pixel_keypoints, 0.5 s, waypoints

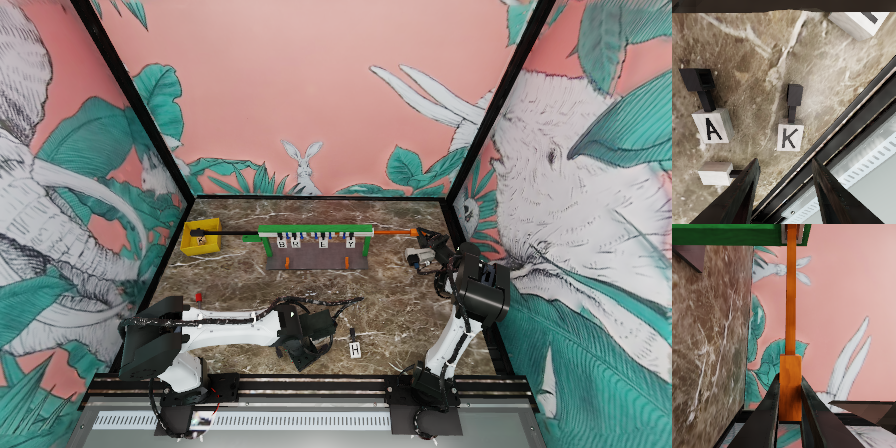R 284 27 931, -55 -65 53, 2 -64 -77, 18. L -91 370 783, 7 62 78, 55 63 -54, 56. Camera 897, 1 -63 -78

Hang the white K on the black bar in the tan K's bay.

R609549500581516496584507504 L468682543476721532464681537
